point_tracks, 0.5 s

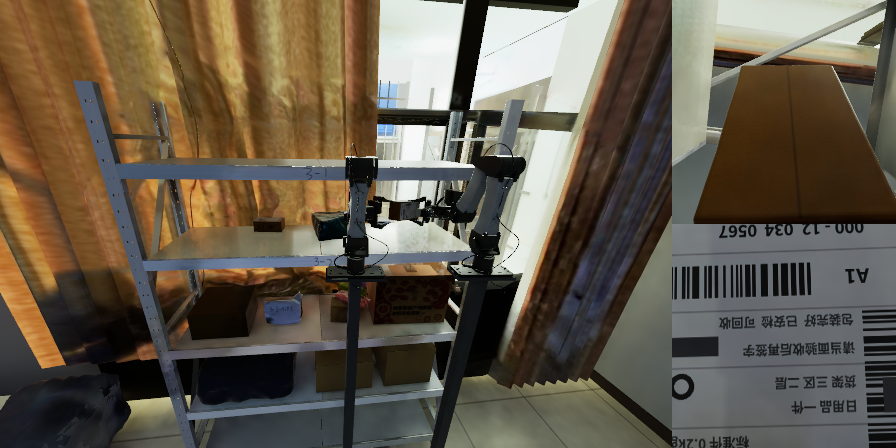R 337 -65 1080, -91 -9 40, 2 -98 -18, 82. L 231 -55 1034, 90 -8 42, 1 -98 -20, 92. Camera 449, 1 -95 -33
0: (437.6, 211.9, 1.032)
1: (408.4, 220.9, 1.089)
2: (410.2, 198.8, 1.071)
10: (365.4, 213.2, 0.983)
11: (389.1, 198.8, 1.023)
12: (387.9, 223.9, 1.045)

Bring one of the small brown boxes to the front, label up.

0: (441.2, 213.7, 1.029)
1: (412.3, 222.9, 1.091)
2: (414.2, 202.2, 1.095)
10: (355.2, 218.1, 0.968)
11: (380.0, 208.5, 1.023)
12: (371.4, 231.7, 1.056)
